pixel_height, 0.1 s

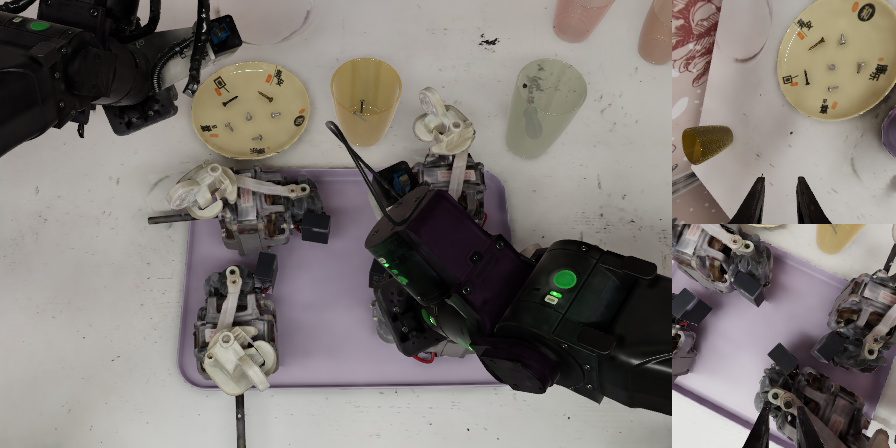R 72 596 231, -23 85 47, 89 -2 46, 17. L -196 589 462, 4 82 58, 37 52 -77, 21. Camera 728, 0 90 44, 100 0 0

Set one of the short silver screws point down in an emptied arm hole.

R410280137504502504501 L177090124483522513499
